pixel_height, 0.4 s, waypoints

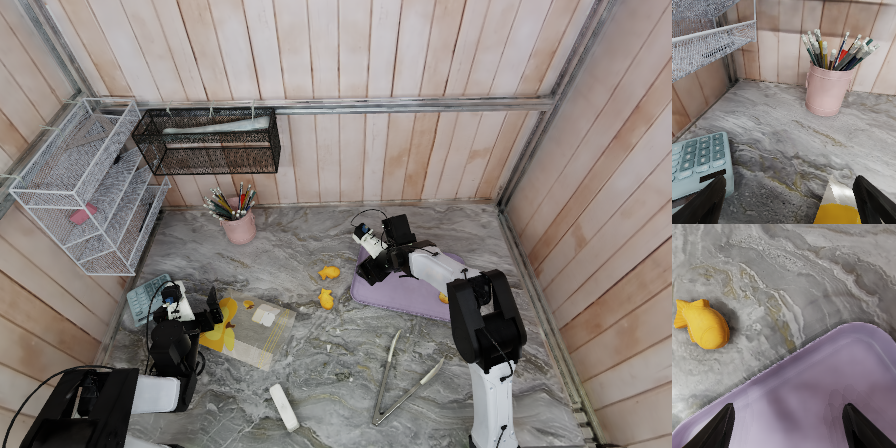R 78 851 556, -42 81 42, 71 0 71, 77. L -363 780 423, -17 19 97, 98 -5 18, 93. Camera 894, -1 77 64, 100 2 0

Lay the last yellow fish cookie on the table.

R390251070509547504501 L193296115
